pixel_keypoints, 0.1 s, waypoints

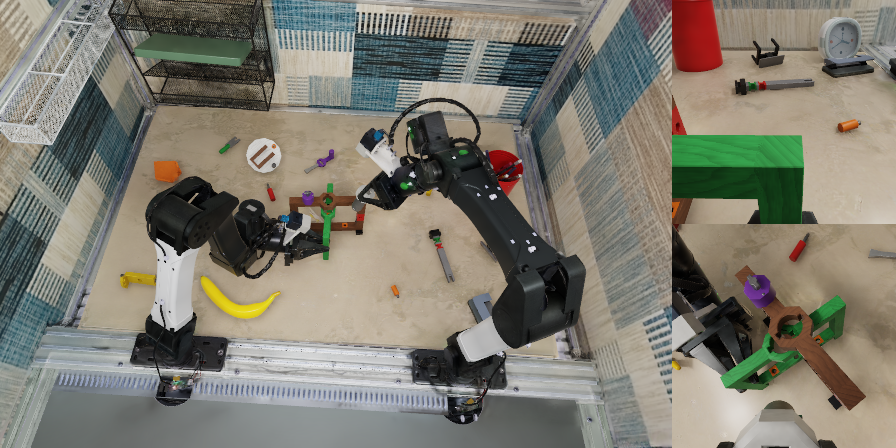R 68 -68 859, -66 15 74, 57 -54 62, 36. L -28 49 977, 99 11 7, -6 86 -51, 14. Camera 946, 2 -49 -87

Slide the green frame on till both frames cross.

R578433500530455513535449487 L437522505487534509488524501
